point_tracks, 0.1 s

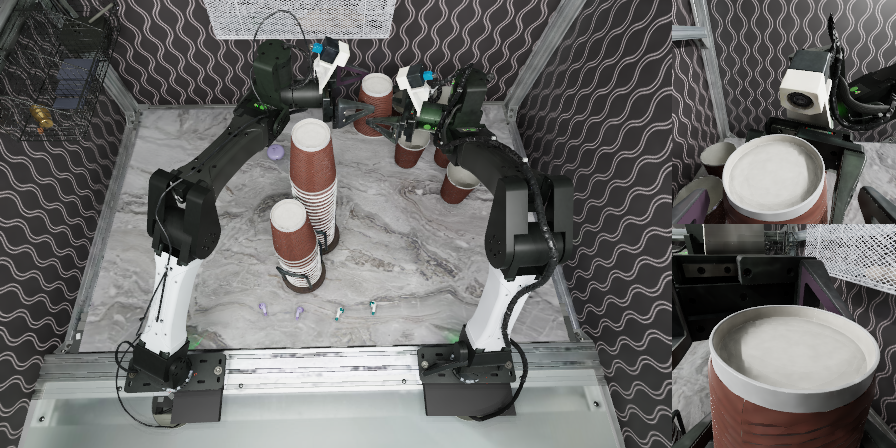R 86 -246 753, -95 -23 20, 29 -86 41, 77. L 59 -264 707, 100 -5 6, 7 89 -45, 89. Camera 830, 0 -43 -90
0: (433.4, 117.5, 0.729)
1: (370.7, 125.0, 0.733)
2: (382.0, 91.9, 0.773)
10: (305.2, 93.4, 0.700)
11: (368.7, 112.1, 0.682)
12: (362.6, 72.3, 0.731)

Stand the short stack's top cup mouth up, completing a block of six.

0: (430.9, 119.8, 0.733)
1: (368.9, 127.7, 0.737)
2: (378.9, 96.0, 0.777)
10: (314.1, 95.0, 0.705)
11: (377.1, 114.4, 0.689)
12: (370.7, 74.6, 0.738)
